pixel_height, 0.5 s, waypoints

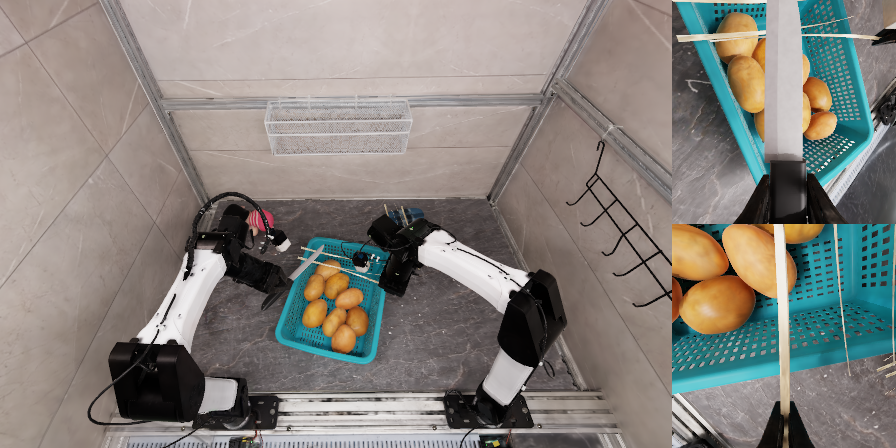R 138 733 402, -8 99 7, 42 -3 91, 5. L -140 678 382, 59 80 11, 72 -46 -52, 24. Camera 883, -1 76 65, 100 1 0

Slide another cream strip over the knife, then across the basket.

R385285136495488498495 L283284205501499500476
